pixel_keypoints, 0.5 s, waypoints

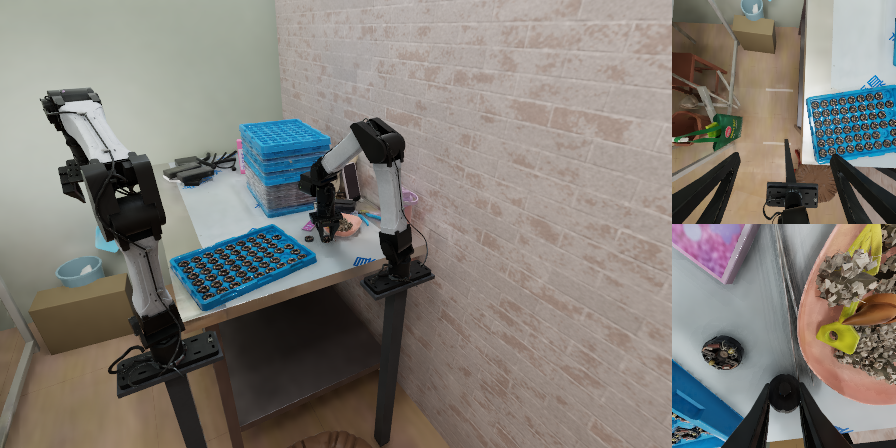R -32 47 1231, 1 88 47, 96 -15 25, 30. L -535 -73 844, -22 58 78, 87 -25 43, 95. Camera 652, 0 -88 -48

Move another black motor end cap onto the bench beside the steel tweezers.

R487464488483513489494511487 L257398500
